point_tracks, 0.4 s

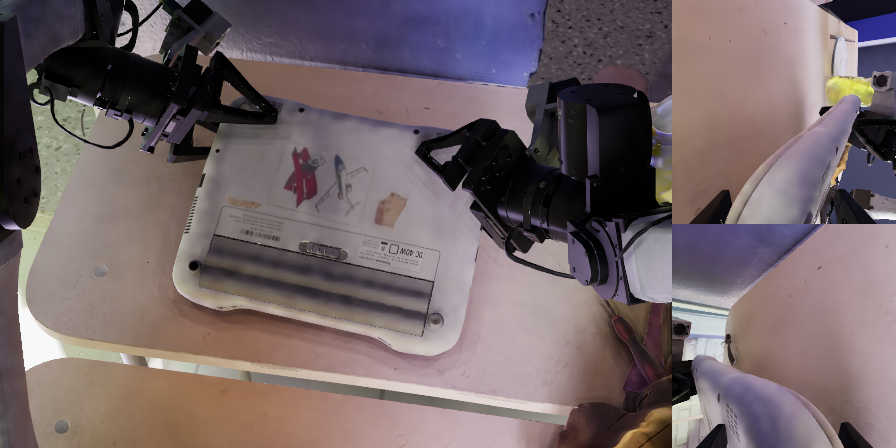R 104 -47 833, -60 -24 77, 57 55 61, 68. L -81 -90 856, 88 29 36, 46 -36 -81, 64. Camera 706, -1 -59 -80
0: (548.7, 201.9, 0.741)
1: (424.0, 144.6, 0.806)
2: (470.7, 200.3, 0.860)
10: (129.2, 85.4, 0.813)
11: (268.5, 109.0, 0.822)
12: (234.8, 148.7, 0.891)

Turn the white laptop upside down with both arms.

0: (534.6, 187.8, 0.745)
1: (404.5, 148.8, 0.814)
2: (462.8, 206.7, 0.866)
10: (141.6, 85.7, 0.822)
11: (277.6, 125.5, 0.830)
12: (230.5, 170.5, 0.900)
